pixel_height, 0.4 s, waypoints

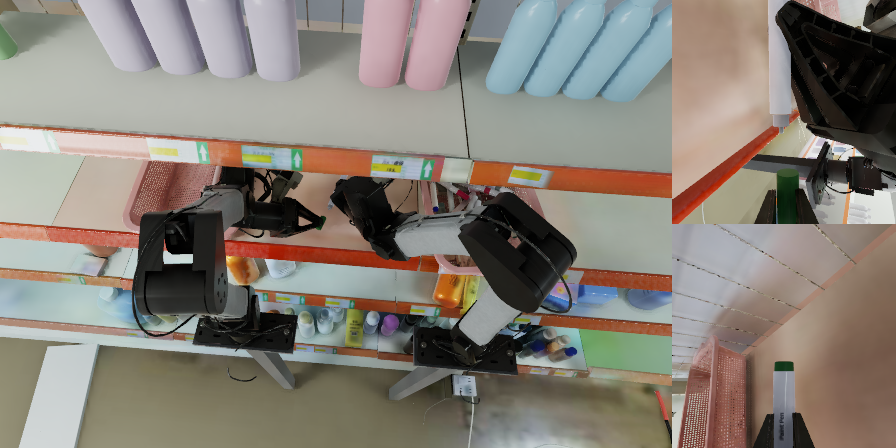R 24 733 502, -32 45 83, 60 78 -19, 12. L -32 734 406, 90 42 12, 43 -87 -24, 13. Camera 844, 1 88 48, 100 -1 0

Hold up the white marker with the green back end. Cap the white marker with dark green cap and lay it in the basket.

R342185111500502502488 L317225105497500500487
